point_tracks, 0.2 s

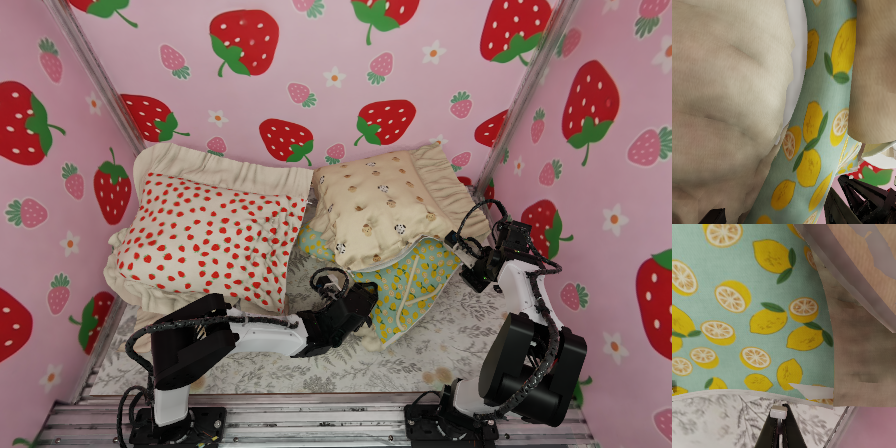R 344 119 868, -8 14 99, 72 -67 16, 4. L 84 180 849, 50 -29 81, 34 -80 -50, 56. Camera 876, 0 -63 -78
0: (491.9, 269.2, 0.750)
1: (463.7, 272.6, 0.866)
2: (469.8, 266.2, 0.870)
10: (346.4, 318.4, 0.752)
11: (374.7, 283.5, 0.830)
12: (363.1, 303.9, 0.868)

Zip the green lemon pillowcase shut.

0: (497.3, 264.0, 0.750)
1: (469.4, 266.5, 0.867)
2: (474.4, 261.1, 0.870)
10: (345.8, 319.3, 0.753)
11: (373.5, 285.5, 0.835)
12: (362.7, 305.0, 0.869)
